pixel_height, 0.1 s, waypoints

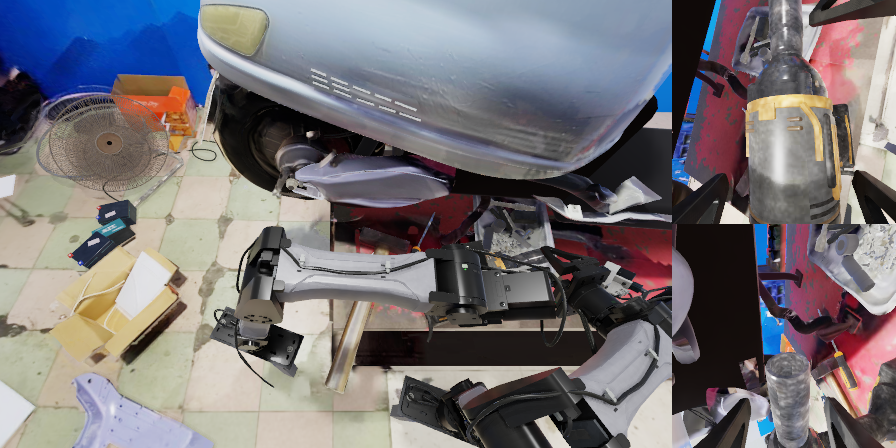R 403 574 250, -25 42 88, 4 91 -42, 57. L 253 565 218, 43 75 50, 22 45 -87, 92. Camera 812, 0 86 51, 100 0 0

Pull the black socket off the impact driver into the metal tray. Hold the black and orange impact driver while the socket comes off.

R540259229500501493499 L476276229497501496500
